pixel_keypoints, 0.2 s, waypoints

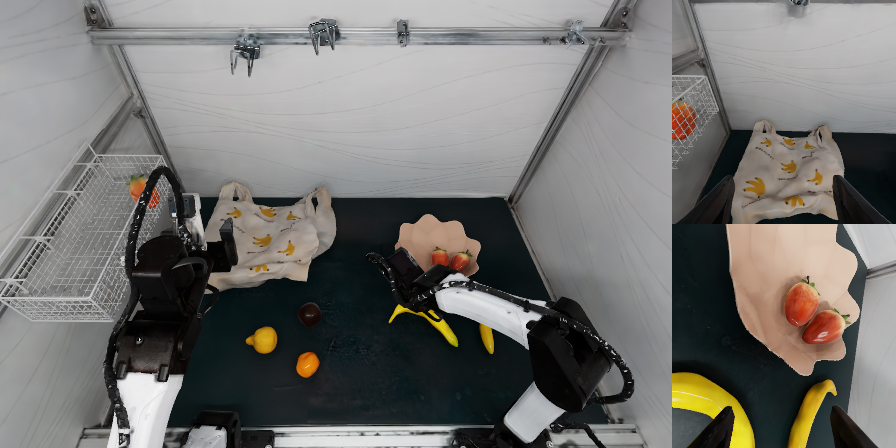R 243 156 903, 41 2 91, 74 -60 -32, 68. L -231 2 647, -3 -63 77, 100 -1 2, 71. Camera 902, 1 -65 -76

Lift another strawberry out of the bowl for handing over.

R587578526586584522621574499 L356574500399501500350502500
